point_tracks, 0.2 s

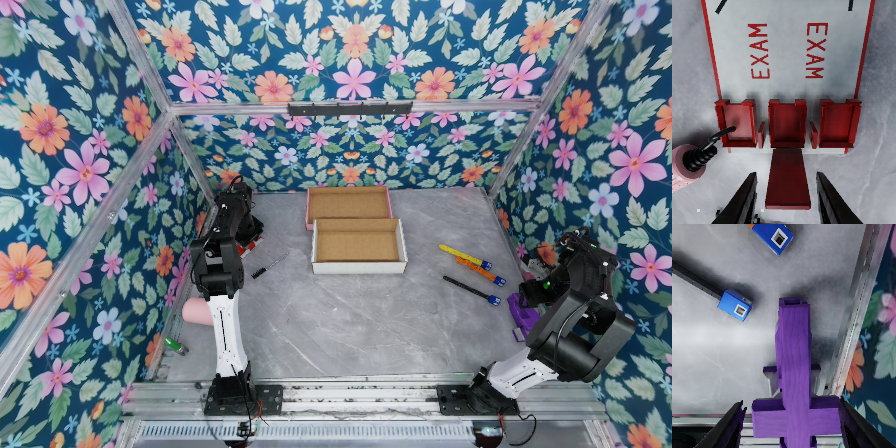R 559 222 829, 5 62 79, 100 -9 1, 69. L -304 65 1047, -7 55 83, 62 -63 47, 42. Camera 910, -2 -61 -79
0: (557.9, 283.3, 0.735)
1: (519.1, 304.4, 0.828)
2: (550.4, 301.4, 0.829)
10: (244.0, 223.9, 0.947)
11: (256.8, 236.7, 1.062)
12: (243.6, 248.2, 1.032)

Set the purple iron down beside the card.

0: (562.0, 283.4, 0.732)
1: (521.0, 303.8, 0.826)
2: (551.9, 300.9, 0.830)
10: (244.0, 224.0, 0.946)
11: (257.0, 236.6, 1.060)
12: (243.7, 248.3, 1.032)
